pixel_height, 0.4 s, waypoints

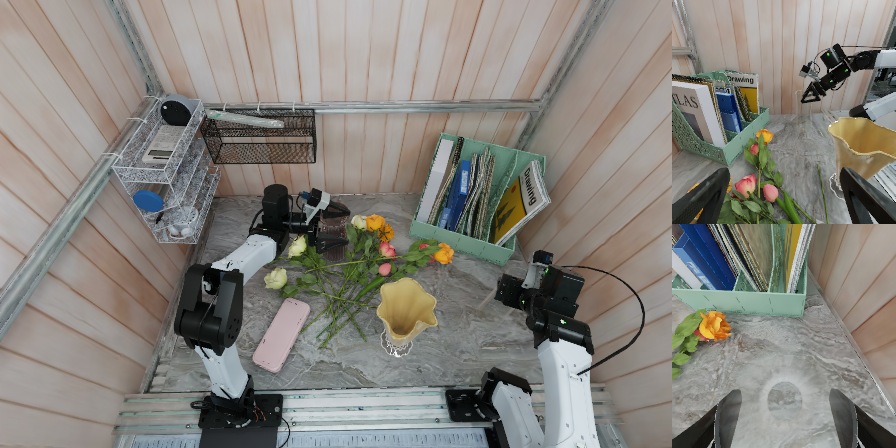R 455 711 377, 21 65 73, 95 4 -31, 76. L 17 615 495, 100 2 -8, -8 -1 -100, 92. Camera 895, -1 77 63, 100 1 0

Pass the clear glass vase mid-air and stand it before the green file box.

R520286176506508493493 L345226280499499500501
